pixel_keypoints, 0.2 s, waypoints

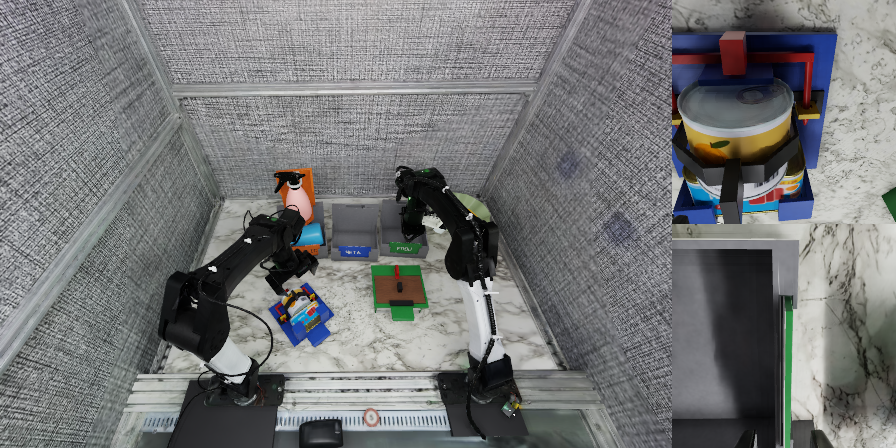R 246 41 944, 3 67 74, -9 74 -66, 25. L -107 170 812, 22 67 71, 76 -58 31, 93. Camera 856, -2 -66 -75

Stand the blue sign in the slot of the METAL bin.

R578481500571510504572528496 L448559519475581517442617502
